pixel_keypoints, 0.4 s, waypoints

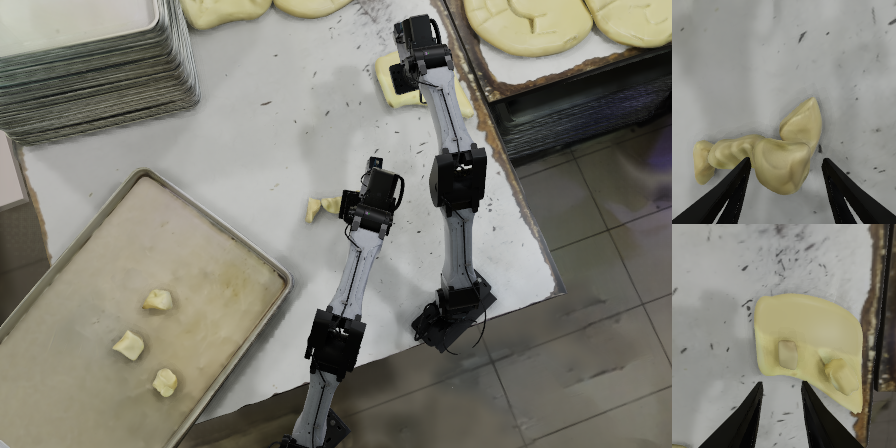R 166 -335 1460, -8 -8 99, 96 -28 5, 42. L 66 -47 1453, -5 -19 98, 99 15 8, 73. Camera 1459, 0 -21 -98

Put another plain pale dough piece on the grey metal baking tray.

R582273501557292500585280501 L533482500545474500509465500
